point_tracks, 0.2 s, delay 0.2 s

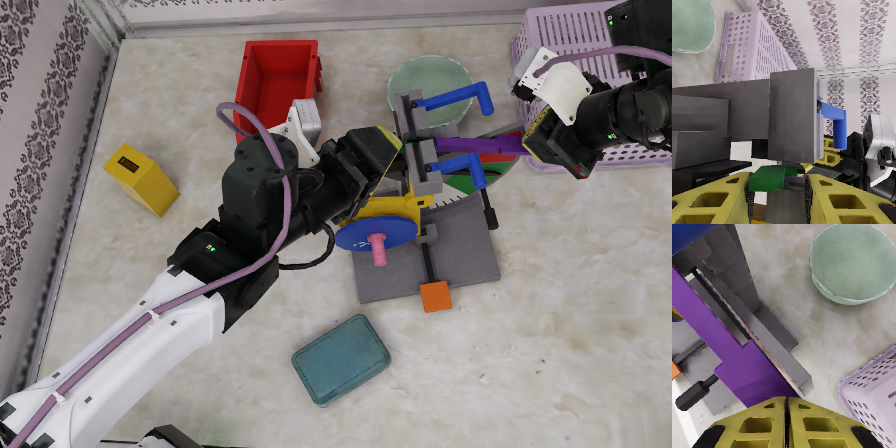R 232 -101 725, -42 5 91, 53 -80 29, 0. L 58 -81 695, 74 -49 46, 23 -45 -86, 25. Camera 853, -13 -40 -91
0: (618.8, 116.9, 0.616)
1: (529.9, 144.5, 0.722)
2: (537.4, 131.6, 0.728)
10: (306.1, 202.6, 0.640)
11: (394.1, 140.5, 0.675)
12: (381.8, 162.6, 0.714)

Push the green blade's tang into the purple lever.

0: (613.6, 134.5, 0.631)
1: (531.1, 166.5, 0.738)
2: (538.3, 154.0, 0.744)
10: (296.2, 224.0, 0.633)
11: (384.7, 162.4, 0.674)
12: (371.8, 185.3, 0.712)
